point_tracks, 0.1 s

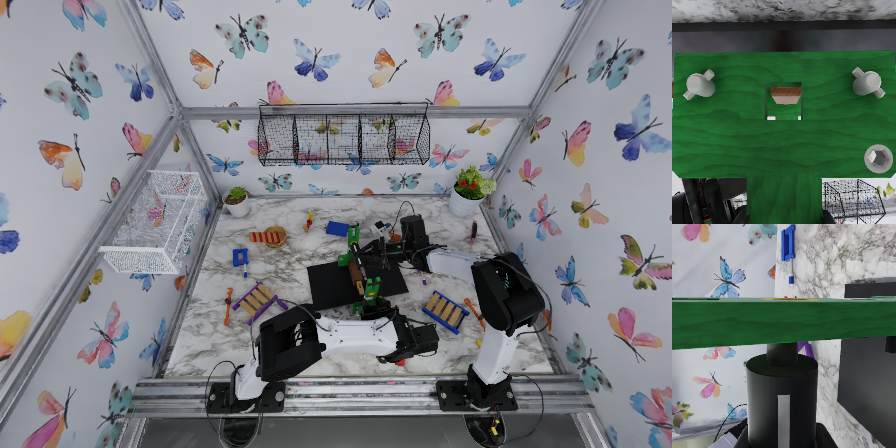R 70 101 872, -96 15 24, 28 56 78, 28. L 98 218 800, -19 -36 91, -98 16 -13, 32. Camera 881, 0 -63 -78
0: (398.0, 252.0, 0.844)
1: (357.0, 253.1, 0.854)
2: (360.3, 260.3, 0.891)
10: (385.0, 330.9, 0.690)
11: (361.7, 302.7, 0.796)
12: (379.2, 299.0, 0.803)

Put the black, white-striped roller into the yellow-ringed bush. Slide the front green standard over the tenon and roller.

0: (397.7, 251.5, 0.847)
1: (357.9, 254.6, 0.869)
2: (359.3, 257.6, 0.884)
10: (385.0, 330.9, 0.690)
11: (367.0, 301.5, 0.798)
12: (373.8, 300.1, 0.801)
